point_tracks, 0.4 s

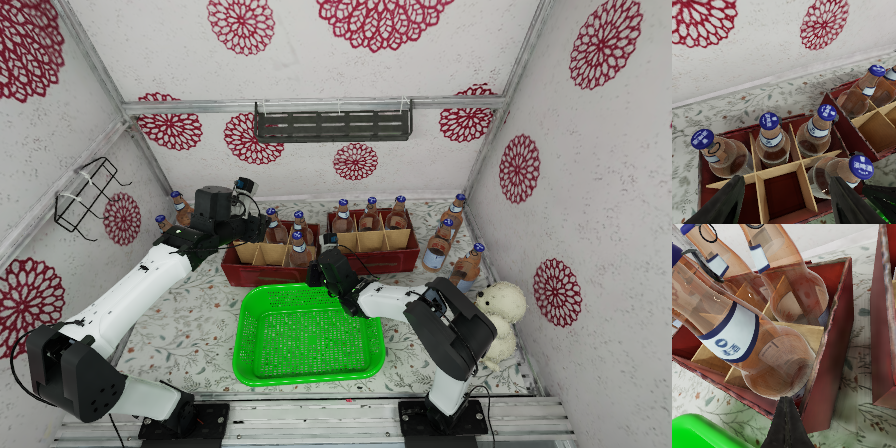R -70 118 875, -52 -22 83, 84 5 54, 0. L -206 -15 789, 30 -22 93, 94 24 -25, 63. Camera 865, -1 -67 -74
0: (333.2, 279.7, 0.776)
1: (309.1, 264.5, 0.869)
2: (315.2, 264.3, 0.880)
10: (229.0, 229.0, 0.678)
11: (271.7, 222.3, 0.779)
12: (244.3, 214.7, 0.799)

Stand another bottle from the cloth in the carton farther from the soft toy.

0: (333.9, 281.9, 0.781)
1: (310.7, 268.1, 0.877)
2: (316.7, 267.9, 0.888)
10: (207.9, 234.1, 0.701)
11: (247.3, 232.0, 0.814)
12: (218.9, 227.7, 0.826)
